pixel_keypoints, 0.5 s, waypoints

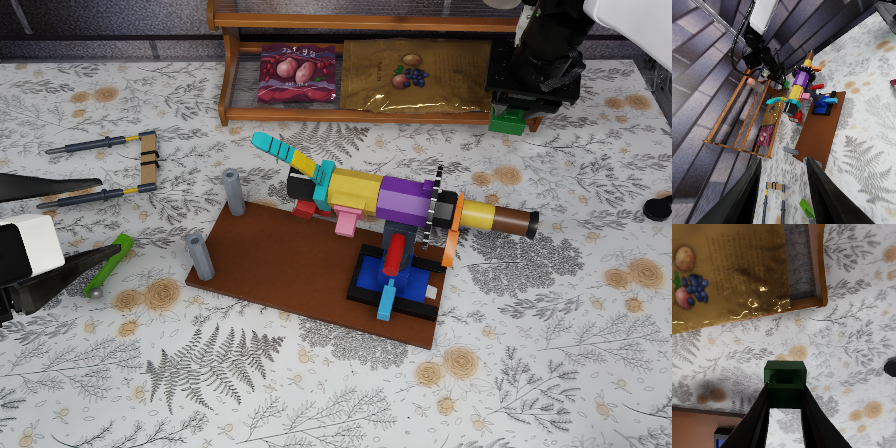R 226 -148 686, 3 31 95, 98 18 -9, 30. L -185 -3 404, 78 -27 57, 21 96 17, 49. Camera 590, 1 -59 -81

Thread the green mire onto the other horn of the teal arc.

R679182393631274412648274421 L101580498272579490246435493
